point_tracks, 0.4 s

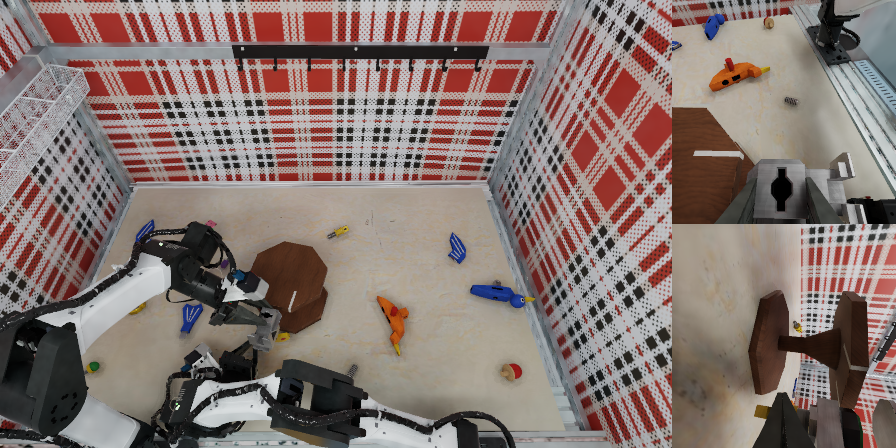R -183 261 845, 21 -56 80, 11 -80 -59, 0. L -145 181 772, 82 48 30, -21 75 -63, 30. Camera 876, 1 -64 -77
0: (228.9, 393.6, 0.749)
1: (252.5, 346.2, 0.851)
2: (252.3, 340.6, 0.839)
10: (208.4, 288.5, 0.736)
11: (259.4, 326.1, 0.756)
12: (267.7, 303.7, 0.788)

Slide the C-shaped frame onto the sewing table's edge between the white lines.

0: (231.2, 393.2, 0.752)
1: (255.4, 346.3, 0.854)
2: (255.0, 340.6, 0.842)
10: (208.0, 288.7, 0.736)
11: (261.5, 319.5, 0.766)
12: (264.8, 310.6, 0.778)
